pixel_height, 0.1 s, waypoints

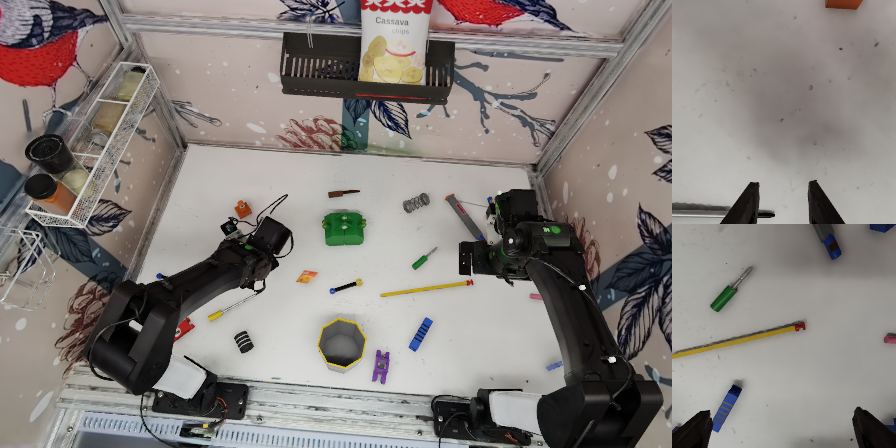R 330 741 353, 2 96 26, 100 0 -8, 89. L -200 860 411, -26 87 42, 80 -5 59, 30. Camera 935, 1 85 53, 100 -1 0

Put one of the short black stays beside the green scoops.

R485267194501501499500 L220271071496470505501
